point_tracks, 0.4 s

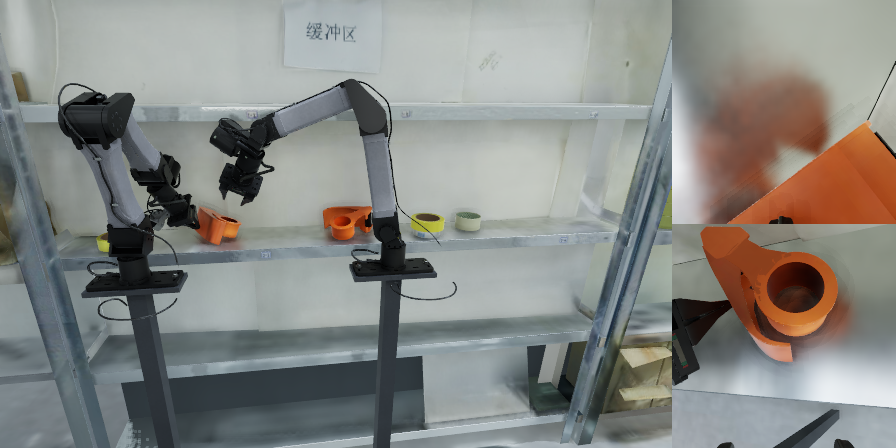R -280 -71 1029, -44 54 72, 89 35 28, 46. L -435 6 1156, 27 58 77, -17 -76 63, 0. Camera 435, 0 -94 -33
0: (245.6, 170.3, 0.942)
1: (222.5, 193.8, 1.019)
2: (245.8, 202.6, 1.038)
10: (172.1, 201.6, 1.064)
11: (195.8, 223.5, 1.162)
12: (195.4, 228.4, 1.150)

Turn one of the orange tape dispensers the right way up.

0: (245.6, 170.7, 0.945)
1: (222.8, 194.4, 1.023)
2: (246.0, 203.1, 1.041)
10: (171.6, 200.3, 1.064)
11: (194.9, 221.8, 1.164)
12: (194.5, 226.8, 1.152)
